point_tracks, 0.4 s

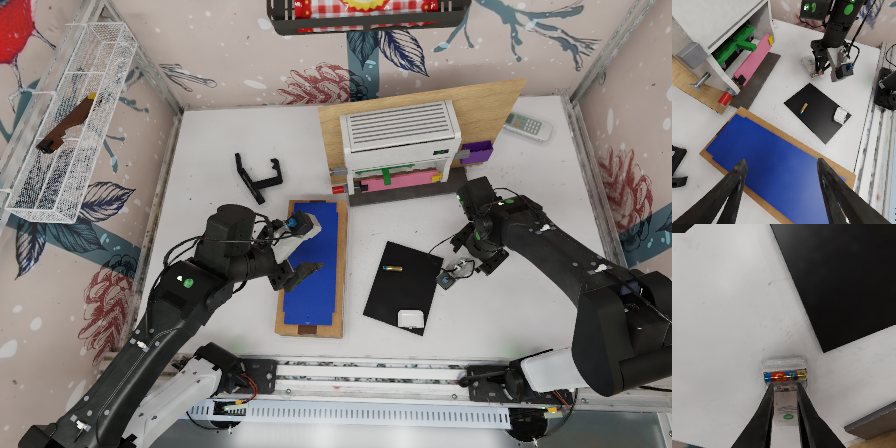R 302 82 827, 8 39 92, -66 -67 34, 22. L -52 50 696, 72 -11 68, 48 79 -38, 71. Camera 853, -8 -39 -92
0: (484.5, 241.8, 0.717)
1: (476.3, 266.5, 0.820)
2: (461.8, 253.4, 0.834)
10: (253.8, 261.5, 0.614)
11: (319.8, 270.3, 0.679)
12: (298.5, 231.3, 0.713)

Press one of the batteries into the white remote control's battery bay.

0: (483.2, 243.0, 0.724)
1: (475.4, 267.5, 0.827)
2: (461.1, 254.6, 0.841)
10: (253.8, 261.5, 0.614)
11: (320.0, 270.5, 0.679)
12: (298.4, 231.1, 0.713)
